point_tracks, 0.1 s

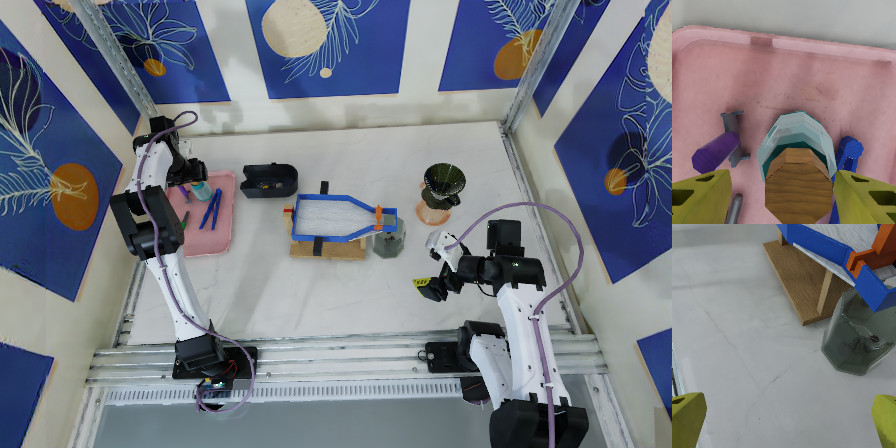R 199 94 830, -71 0 71, 44 -78 44, 85. L -429 -130 1095, -3 21 98, 98 -19 7, 51. Camera 935, -5 -52 -86
0: (475.9, 269.8, 0.745)
1: (416.1, 285.3, 0.807)
2: (431.5, 246.5, 0.853)
10: (176.7, 165.6, 0.978)
11: (204.4, 178.2, 1.098)
12: (180.4, 182.4, 1.092)

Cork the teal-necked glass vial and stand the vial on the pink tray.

0: (475.9, 269.8, 0.745)
1: (416.1, 285.4, 0.806)
2: (431.6, 246.5, 0.853)
10: (172.3, 162.6, 0.946)
11: (201.7, 174.3, 1.066)
12: (176.6, 178.8, 1.061)
